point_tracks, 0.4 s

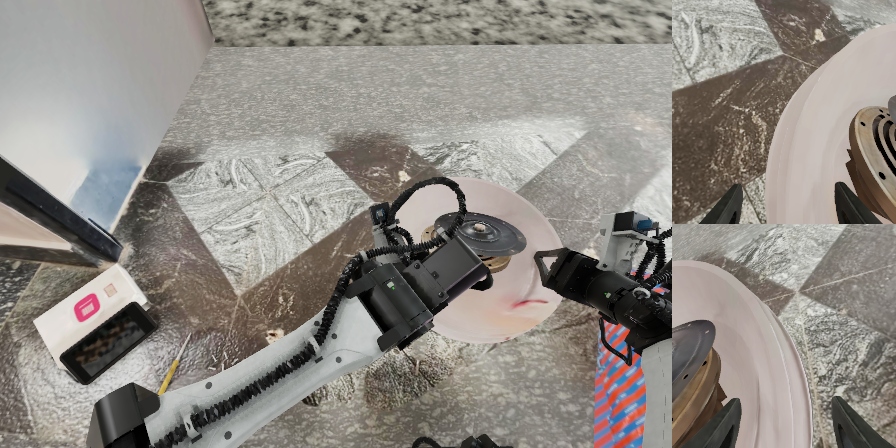R 380 67 541, -3 -28 96, 94 33 13, 62. L 100 65 546, 9 -19 98, 95 -27 -14, 63. Camera 698, 0 -51 -86
0: (620.2, 298.5, 0.426)
1: (536.9, 255.4, 0.535)
2: (577.2, 270.4, 0.546)
10: (401.5, 288.7, 0.428)
11: (417.2, 255.3, 0.540)
12: (370.2, 267.4, 0.551)

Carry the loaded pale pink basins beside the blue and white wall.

0: (620.2, 298.5, 0.426)
1: (536.9, 255.4, 0.535)
2: (577.1, 270.4, 0.546)
10: (401.1, 287.6, 0.427)
11: (416.9, 252.4, 0.538)
12: (369.4, 264.9, 0.550)
